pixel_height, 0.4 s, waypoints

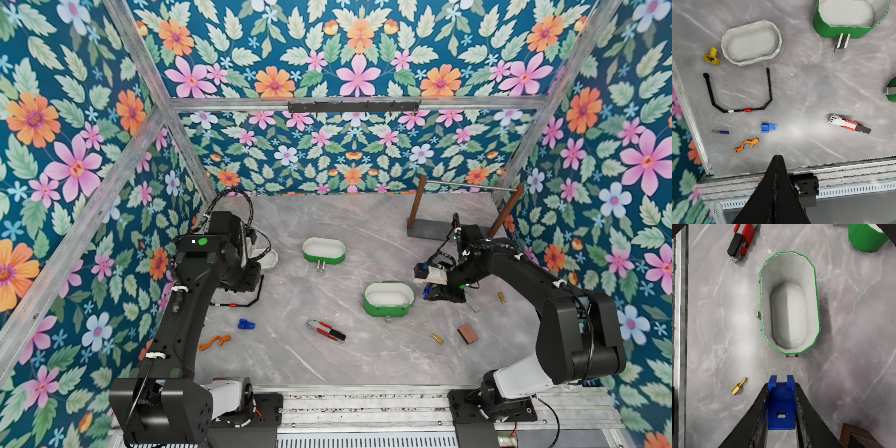R 256 783 377, -51 86 -1, 7 5 100, 24. L -228 684 362, 4 97 25, 99 0 -16, 0. Camera 888, -1 78 63, 100 1 0

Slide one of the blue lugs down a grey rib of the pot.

R424295093505501498476 L247283205500500500500
